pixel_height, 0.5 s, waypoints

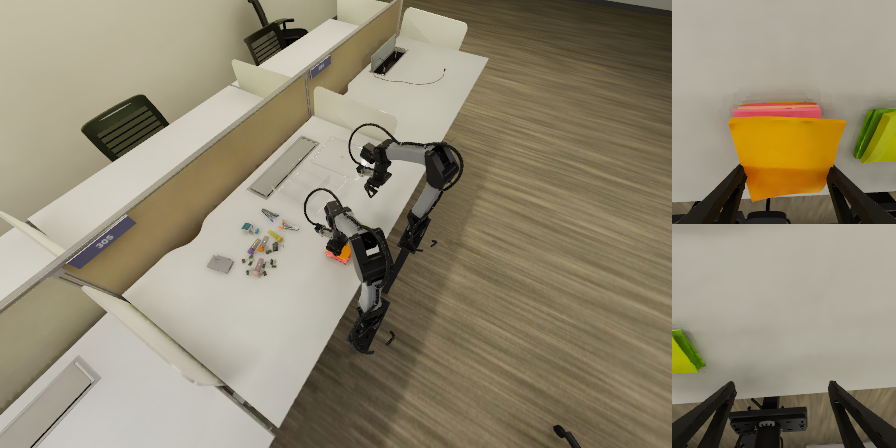R 188 924 785, 0 100 1, 61 0 79, 93. L 14 964 502, 1 100 4, 50 -4 86, 75. Camera 1016, 0 84 54, 100 0 0

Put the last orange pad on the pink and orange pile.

R376190093500500500501 L340249045498498500489
